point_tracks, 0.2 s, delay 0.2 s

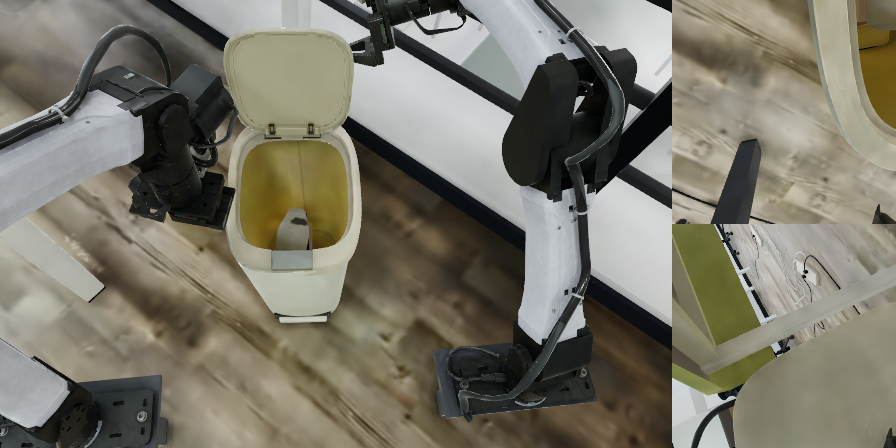R -15 -285 671, -95 19 24, 30 66 69, 91. L -207 -6 676, -8 43 90, 99 17 0, 79. Camera 1088, 5 -45 -89
0: (409.0, -2.2, 0.642)
1: (312.1, -16.5, 0.633)
2: (337.0, 58.6, 0.709)
10: (171.9, 175.8, 0.568)
11: (225.5, 225.7, 0.676)
12: (157.3, 213.8, 0.676)

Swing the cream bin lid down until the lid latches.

0: (407.2, 6.6, 0.586)
1: (300.4, 2.7, 0.584)
2: (336.1, 73.1, 0.667)
10: (120.8, 185.6, 0.540)
11: (187.1, 237.5, 0.646)
12: (118.1, 222.4, 0.650)
